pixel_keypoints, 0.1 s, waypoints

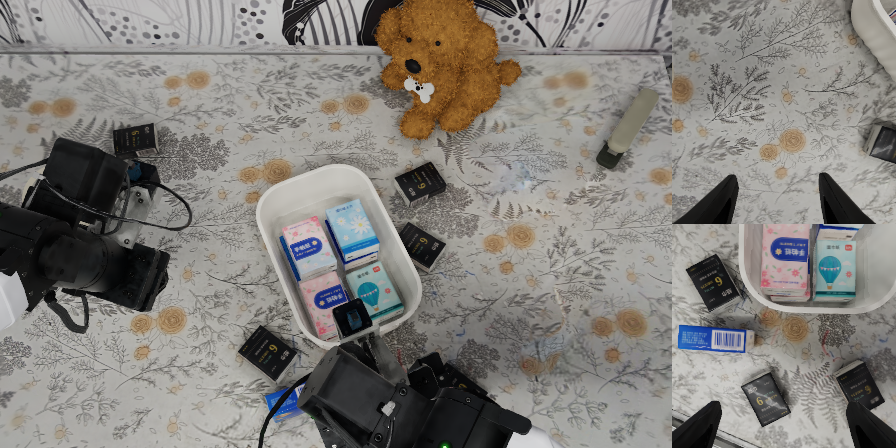R 43 186 675, -13 5 99, 92 -37 14, 90. L -232 58 732, 10 18 98, 95 29 -15, 58. Camera 808, -1 -44 -90

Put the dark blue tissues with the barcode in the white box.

R481816539421792532517737532 L253555500334589500271557501
